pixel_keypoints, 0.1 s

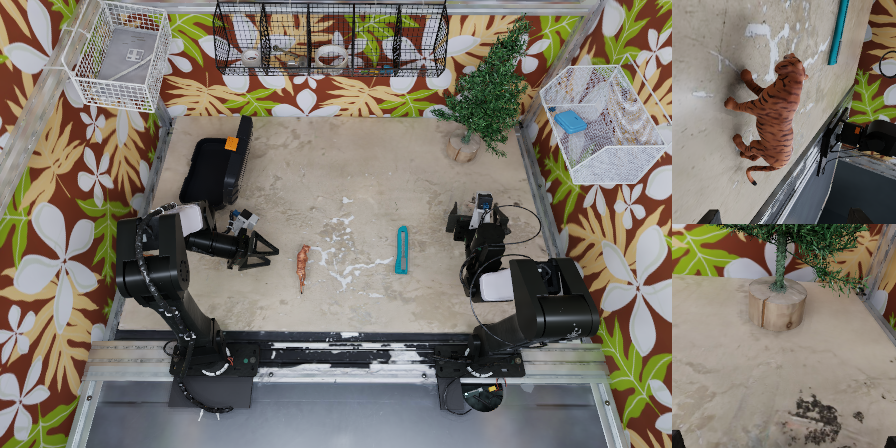R 352 -40 1013, 18 -73 66, 98 9 -17, 91. L -163 80 980, 89 25 39, 46 -48 -75, 53. Camera 980, 0 -48 -88

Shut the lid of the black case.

R640531500616474500661479500 L386529480440528508424548506
